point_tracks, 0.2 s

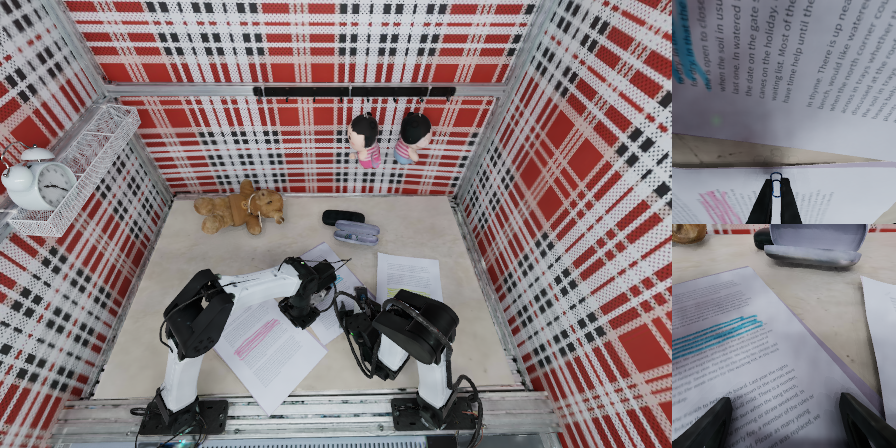R 62 245 944, -15 -44 89, 99 -10 12, 79. L -108 287 891, -11 69 72, 73 54 -41, 7. Camera 899, 1 -63 -78
0: (365.4, 332.6, 0.837)
1: (340.3, 305.4, 0.938)
2: (371.7, 301.3, 0.950)
10: (299.9, 301.5, 0.805)
11: (302.1, 325.6, 0.886)
12: (295.8, 319.4, 0.897)

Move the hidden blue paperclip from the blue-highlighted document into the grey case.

0: (365.7, 334.3, 0.843)
1: (341.2, 308.9, 0.947)
2: (372.3, 304.5, 0.957)
10: (300.5, 300.6, 0.805)
11: (303.1, 324.0, 0.887)
12: (297.4, 318.4, 0.897)
